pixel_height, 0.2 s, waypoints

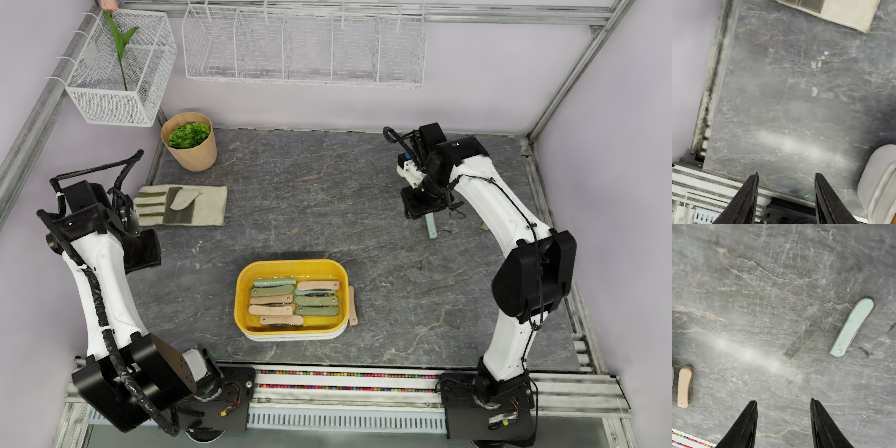R 203 777 462, -10 99 10, 92 5 39, 39. L -377 744 319, -7 97 23, 96 0 29, 40. Camera 936, 2 88 48, 100 -2 0

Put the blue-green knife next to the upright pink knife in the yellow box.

R433209110497532495501 L146260192500500500499
